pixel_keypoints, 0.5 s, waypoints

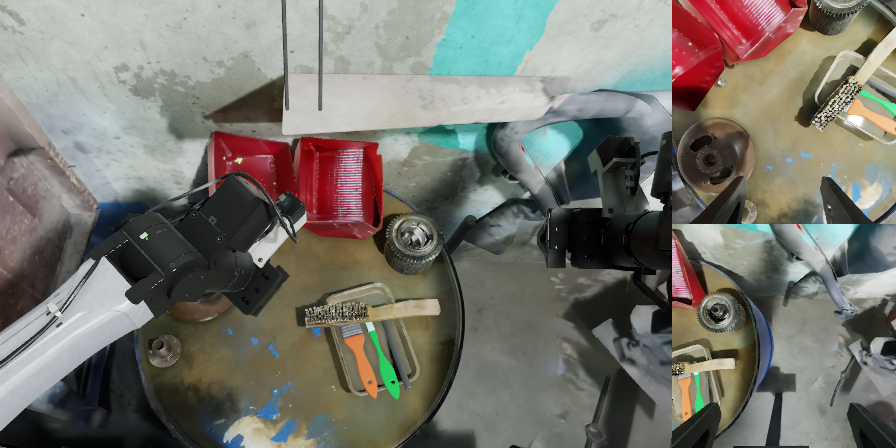R 308 19 632, -4 2 100, 100 2 4, 92. L -102 67 692, 24 14 96, 74 62 -27, 55. Camera 855, 3 -48 -88

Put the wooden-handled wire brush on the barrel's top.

L506578659540640612531576622
